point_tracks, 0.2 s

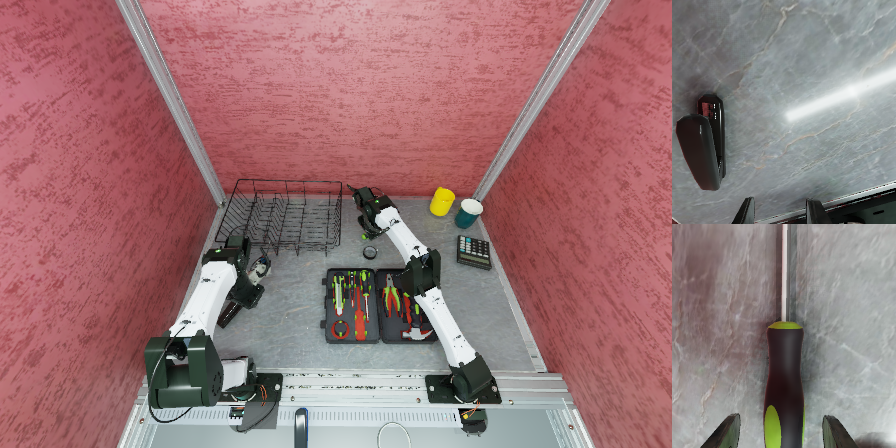R 141 27 1076, 10 31 95, 50 81 -32, 49. L -259 235 812, -1 62 78, 90 34 -26, 28. Camera 898, 1 -62 -78
0: (371.9, 221.3, 0.963)
1: (366.6, 224.0, 1.087)
2: (375.9, 237.9, 1.065)
10: (239.3, 284.2, 0.718)
11: (256.6, 305.4, 0.805)
12: (243.4, 298.7, 0.818)

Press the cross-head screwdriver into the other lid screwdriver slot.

0: (372.2, 222.7, 0.977)
1: (366.9, 225.5, 1.101)
2: (376.1, 239.1, 1.079)
